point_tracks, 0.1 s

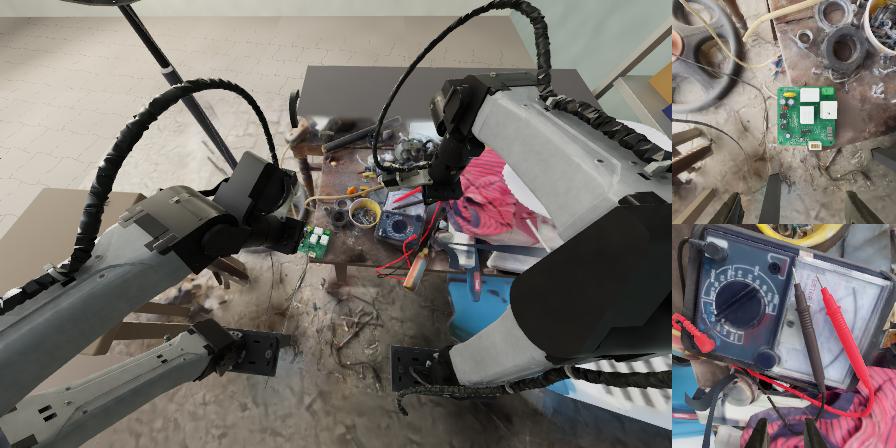R 213 -62 499, 7 41 91, 8 -91 40, 22. L -105 15 469, 16 5 99, 95 27 -17, 60. Camera 574, -3 -43 -90
0: (449.0, 162.9, 0.390)
1: (428.7, 205.3, 0.491)
2: (427.0, 189.6, 0.507)
10: (259.3, 229.4, 0.350)
11: (304.7, 236.1, 0.462)
12: (271.2, 225.9, 0.475)

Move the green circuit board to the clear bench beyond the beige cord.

0: (461.6, 161.7, 0.365)
1: (431.1, 204.7, 0.469)
2: (431.5, 188.3, 0.484)
10: (272.9, 234.6, 0.371)
11: (313.0, 238.5, 0.483)
12: (280.7, 229.0, 0.496)
